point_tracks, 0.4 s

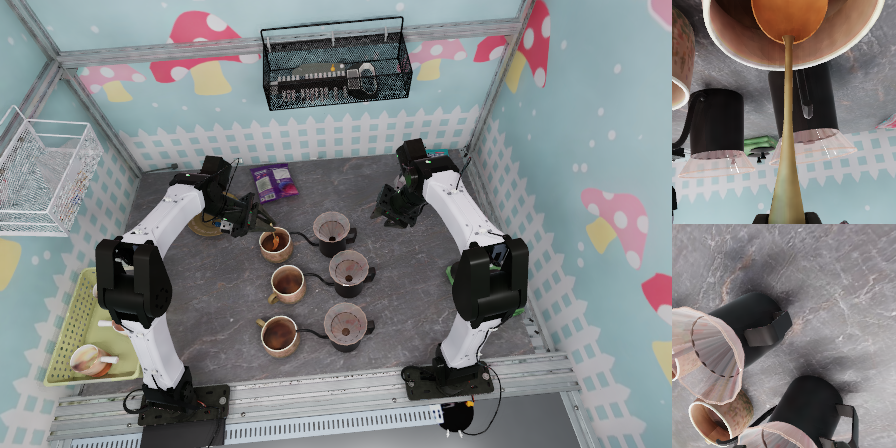R 113 -13 907, -40 37 84, 85 48 20, 39. L -167 5 928, 73 33 60, 6 -90 43, 16. Camera 933, -2 -55 -84
0: (408.2, 198.3, 0.806)
1: (371.1, 213.1, 0.901)
2: (390.7, 224.5, 0.913)
10: (228.5, 209.2, 0.856)
11: (271.8, 219.6, 0.935)
12: (269.9, 232.3, 0.920)

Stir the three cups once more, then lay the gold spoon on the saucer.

0: (408.2, 198.3, 0.806)
1: (371.0, 213.0, 0.900)
2: (390.7, 224.5, 0.912)
10: (230.4, 211.7, 0.866)
11: (272.9, 224.4, 0.941)
12: (271.9, 231.4, 0.933)
